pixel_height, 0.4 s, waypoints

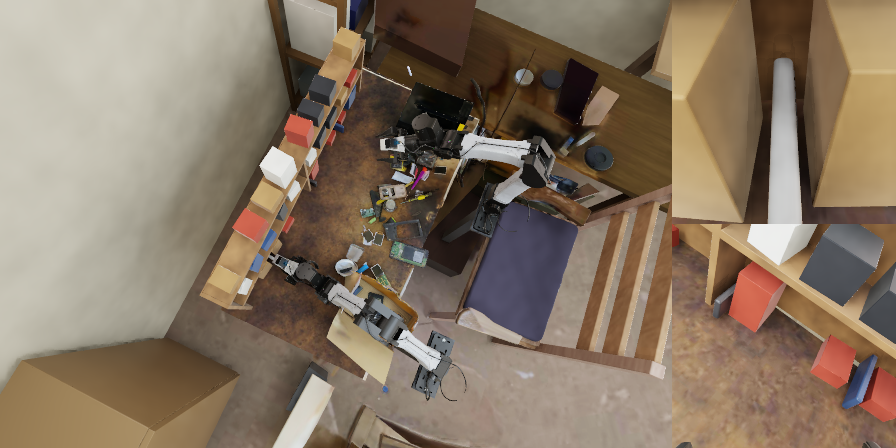R 150 1105 543, -87 49 10, -8 -34 94, 74. L -212 1302 177, -81 40 42, 46 0 89, 12. Camera 1325, 0 97 24, 100 0 0

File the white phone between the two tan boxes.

R380148219500500500499 L280262024500500499541
